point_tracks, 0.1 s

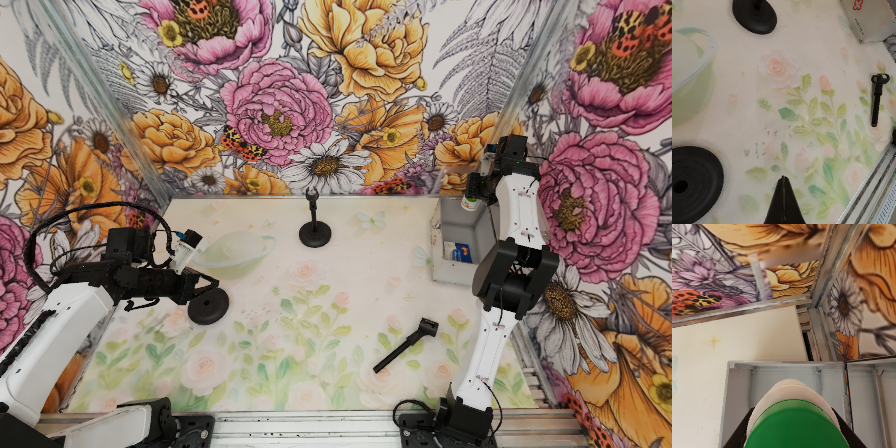R 415 -96 859, 11 5 99, 98 15 -12, 50. L -287 139 677, 61 17 77, 76 14 -64, 0. Camera 797, 0 -65 -76
0: (494.0, 183.9, 0.740)
1: (464.4, 189.7, 0.864)
2: (489.2, 193.0, 0.855)
10: (156.0, 282.8, 0.584)
11: (214.5, 285.0, 0.670)
12: (210.3, 282.6, 0.683)

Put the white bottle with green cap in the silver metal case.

0: (491.8, 187.2, 0.748)
1: (463.8, 192.3, 0.871)
2: (486.3, 195.3, 0.863)
10: (156.0, 282.8, 0.584)
11: (214.4, 285.0, 0.670)
12: (210.2, 282.6, 0.683)
